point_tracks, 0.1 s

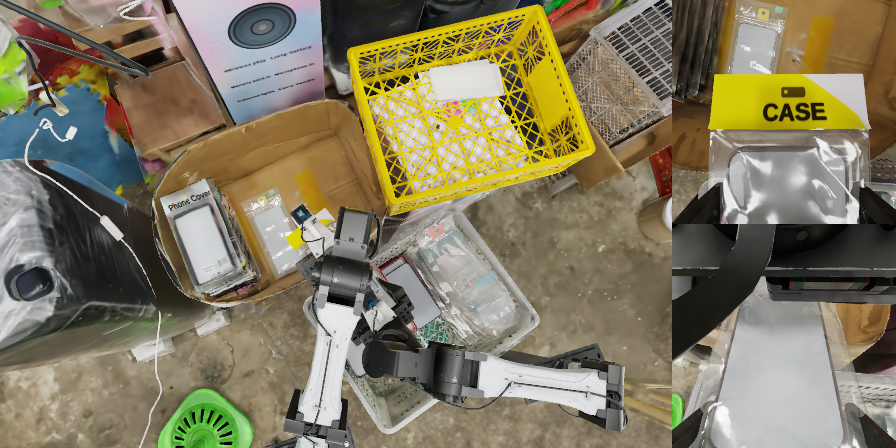R 51 139 910, -47 -53 70, 80 -59 9, 83. L -16 54 933, -19 -11 98, 79 -61 9, 83. Camera 1857, 0 -19 -98
0: (397.8, 340.6, 0.826)
1: (340.9, 312.7, 0.906)
2: (384.0, 280.2, 0.915)
10: (339.9, 263.1, 0.816)
11: (348.7, 235.8, 0.937)
12: (307.1, 267.8, 0.928)

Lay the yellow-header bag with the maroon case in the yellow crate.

0: (397.1, 339.8, 0.828)
1: (342.0, 311.8, 0.908)
2: (380.2, 281.7, 0.917)
10: (340.5, 263.2, 0.816)
11: (347.2, 237.5, 0.937)
12: (309.8, 266.0, 0.929)
